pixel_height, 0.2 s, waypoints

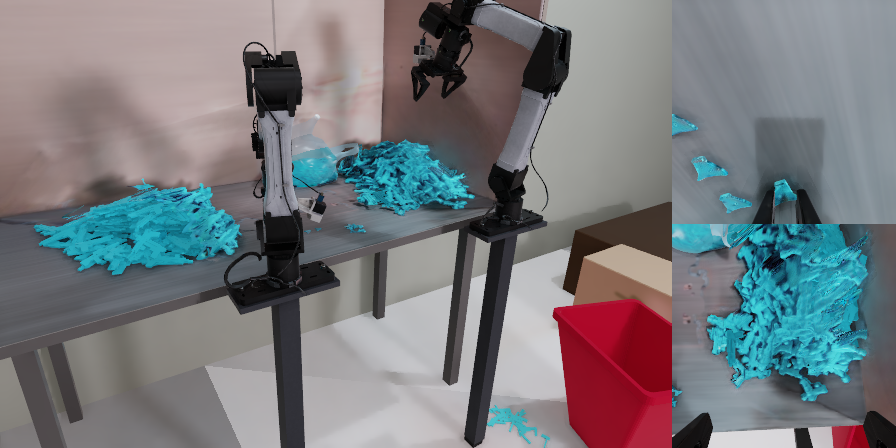R 260 193 1336, -21 90 39, 88 0 48, 95. L -138 489 1039, 0 100 0, 15 0 -99, 15. Camera 505, 0 40 92, 100 0 0

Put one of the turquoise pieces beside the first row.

R431095312 L279239015501500500499
